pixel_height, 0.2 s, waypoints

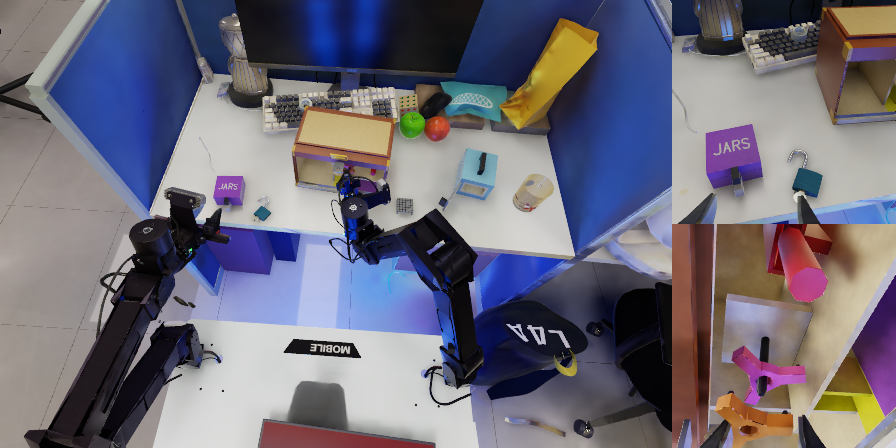R 51 806 582, -7 15 99, 21 97 -13, 29. L -271 709 422, 25 34 91, 96 -1 -26, 41. Camera 908, 2 88 48, 100 -2 0

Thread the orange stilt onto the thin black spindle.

R349179099499500500491 L209209200501500500501
